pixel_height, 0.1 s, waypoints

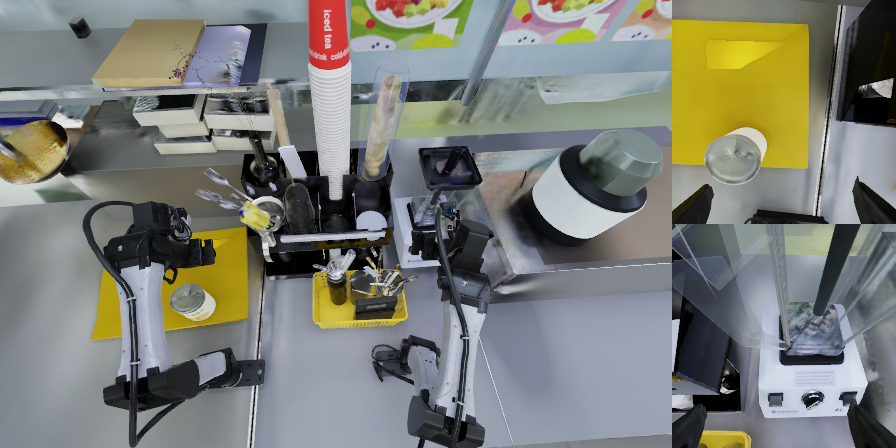R 251 656 379, -3 56 83, 100 -1 4, 92. L -381 680 323, -6 92 38, 99 0 17, 92. Camera 974, -1 85 53, 100 1 0

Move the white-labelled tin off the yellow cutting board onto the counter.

L198272251492458503500
